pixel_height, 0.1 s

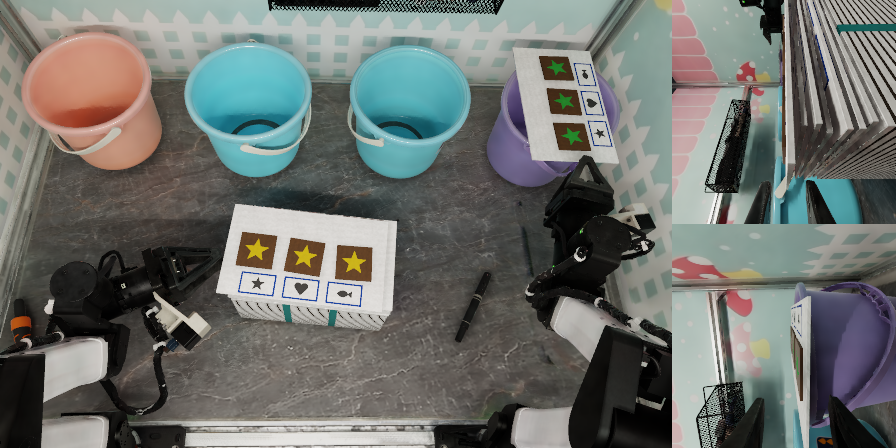R 432 678 413, 27 3 96, -1 100 -3, 44. L -157 714 264, 91 0 42, 0 100 0, 19. Camera 873, 4 91 42, 100 -5 0

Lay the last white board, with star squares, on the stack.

R576169187504500499501 L206260159500501500501
